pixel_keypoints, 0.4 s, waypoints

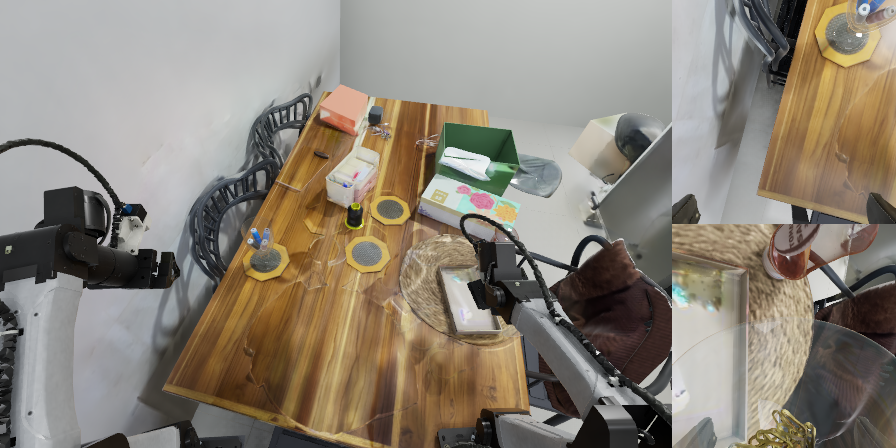R 398 152 762, 49 10 86, 82 -38 -42, 79. L -354 95 604, -1 24 97, 100 -2 2, 93. Camera 825, 0 -64 -76

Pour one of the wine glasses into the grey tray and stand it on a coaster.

R664601484656596475682585495
